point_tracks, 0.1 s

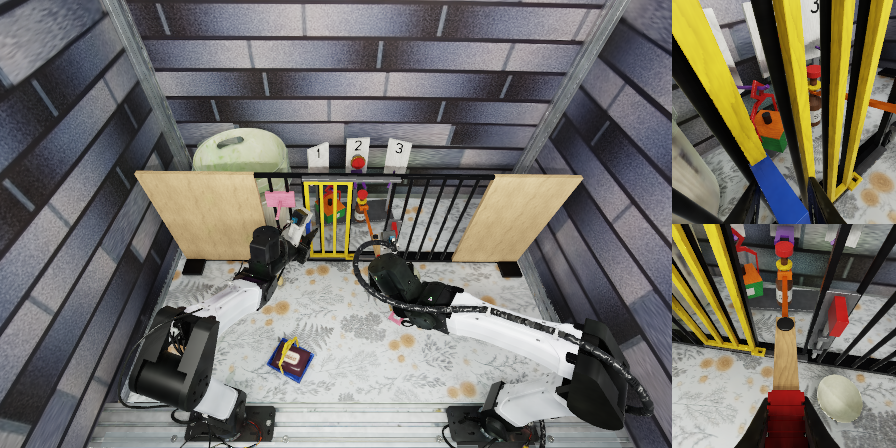R 115 94 809, -12 -34 93, 99 -12 8, 23. L -72 12 877, 51 -51 70, 82 54 -20, 34. Camera 886, 1 -64 -77
0: (396.2, 286.6, 0.698)
1: (373.8, 262.7, 0.808)
2: (390.6, 260.4, 0.811)
10: (281.6, 253.9, 0.793)
11: (317.3, 234.0, 0.871)
12: (301.3, 223.2, 0.882)

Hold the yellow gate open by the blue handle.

0: (395.5, 285.6, 0.697)
1: (377.1, 260.6, 0.807)
2: (384.9, 259.5, 0.809)
10: (277.5, 255.4, 0.788)
11: (311.9, 233.8, 0.869)
12: (295.9, 223.6, 0.878)
